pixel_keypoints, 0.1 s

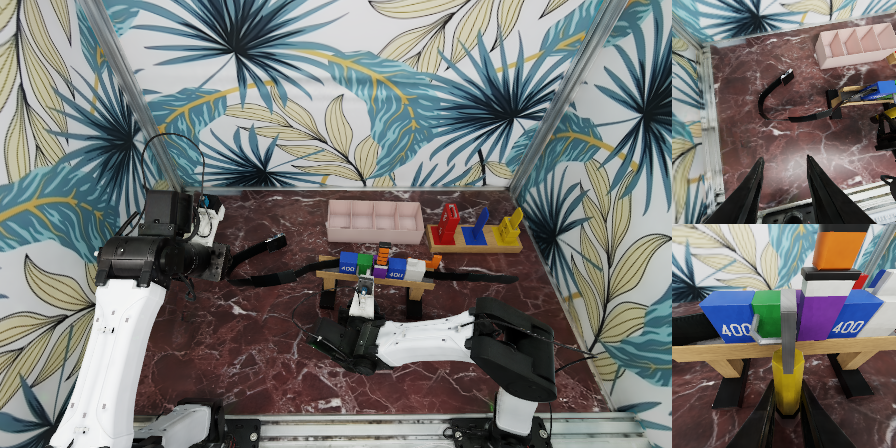R 70 176 833, 19 -48 85, 98 14 -14, 22. L -235 69 688, 10 10 99, 98 15 -12, 43. Camera 865, 1 -63 -77

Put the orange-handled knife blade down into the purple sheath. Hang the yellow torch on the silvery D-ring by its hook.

R519665502521609501530610506 L351552500399556499367548500
